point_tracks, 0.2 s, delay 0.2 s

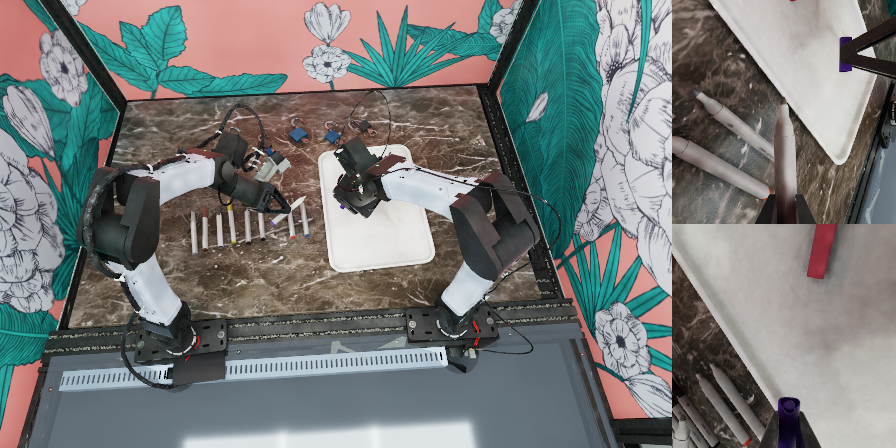R 25 -53 954, -29 16 94, 77 62 13, 11. L -125 -37 939, 76 37 53, 54 9 -83, 11. Camera 888, -2 -47 -88
0: (363.3, 190.8, 0.840)
1: (341.5, 198.6, 0.952)
2: (351.0, 206.4, 0.956)
10: (241.2, 188.6, 0.875)
11: (287.9, 209.4, 0.926)
12: (282.3, 208.7, 0.952)

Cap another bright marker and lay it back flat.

0: (348.2, 181.0, 0.843)
1: (323.6, 181.9, 0.948)
2: (328.5, 188.1, 0.954)
10: (241.2, 185.1, 0.867)
11: (288.2, 205.5, 0.919)
12: (285.1, 205.0, 0.936)
